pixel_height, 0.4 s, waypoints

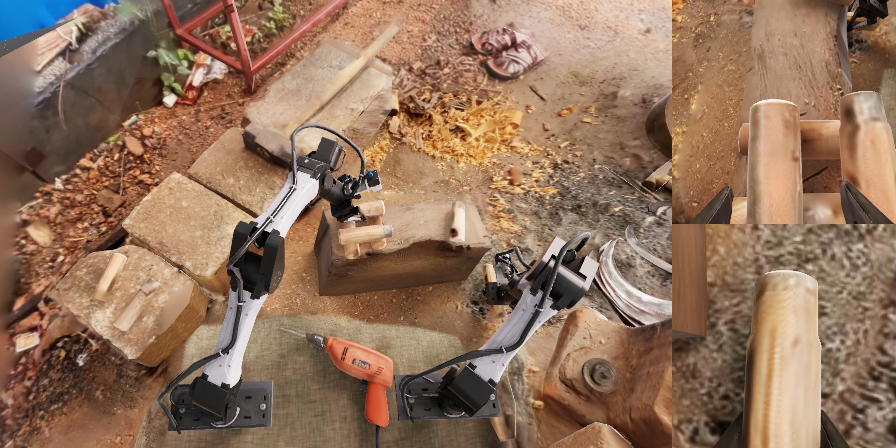R 460 1200 418, -6 92 39, 100 4 4, 40. L 50 939 565, 63 78 4, 13 -6 -99, 66. Camera 1310, -1 88 48, 100 1 0

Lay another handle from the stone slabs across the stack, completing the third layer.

R513283241504500496460 L326205414504482501501
